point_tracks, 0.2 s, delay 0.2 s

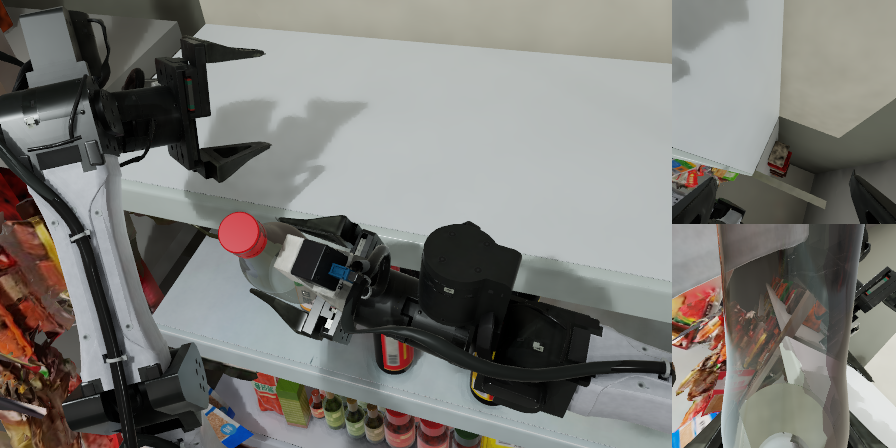R -56 34 582, -89 -32 32, 38 -91 15, 66. L -85 -128 638, 85 -25 47, -3 -91 -42, 91. Camera 867, -11 -70 -71
0: (393.4, 305.3, 0.544)
1: (259.3, 301.5, 0.576)
2: (295.0, 218.3, 0.589)
10: (139.9, 121.1, 0.582)
11: (249.6, 46.9, 0.615)
12: (258.9, 152.8, 0.662)

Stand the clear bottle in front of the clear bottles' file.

0: (380.3, 332.7, 0.566)
1: (267.4, 286.8, 0.606)
2: (294.2, 250.9, 0.617)
10: (138.8, 123.0, 0.598)
11: (243.6, 52.6, 0.640)
12: (252.7, 156.1, 0.682)
